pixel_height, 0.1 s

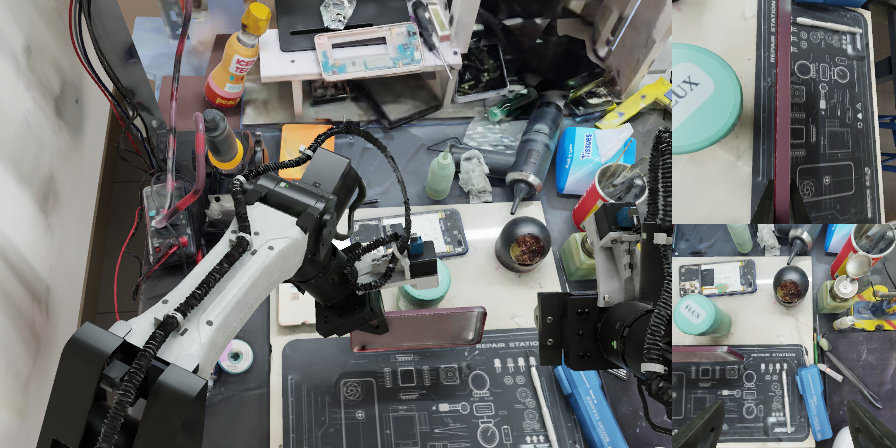R 253 605 216, -1 87 50, 100 -1 4, 88. L 51 717 245, 55 81 -22, 4 -29 -96, 8. Camera 811, 0 88 47, 100 0 0

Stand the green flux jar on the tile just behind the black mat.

R584317205499499500501 L386324088499502499492
